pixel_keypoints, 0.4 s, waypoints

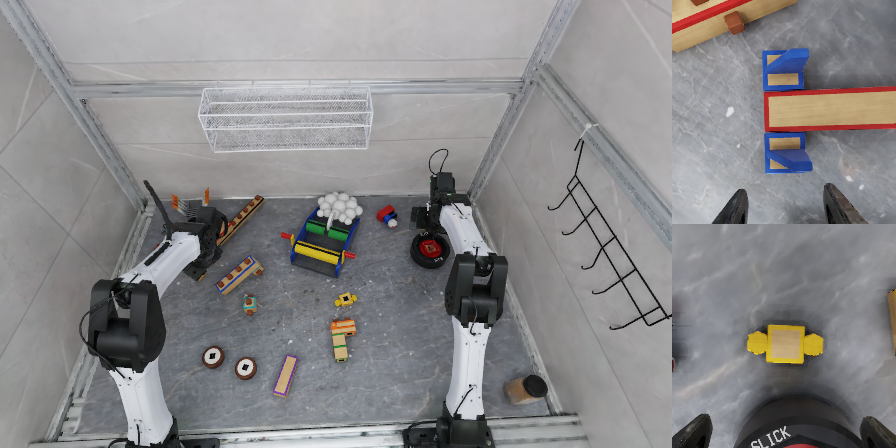R 291 5 1070, 8 21 97, 99 13 -11, 87. L -385 119 960, -41 36 84, 50 -68 54, 45. Camera 912, 2 -61 -79

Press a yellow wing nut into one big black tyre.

R599487520573493520610503517 L367545501372550503354578498
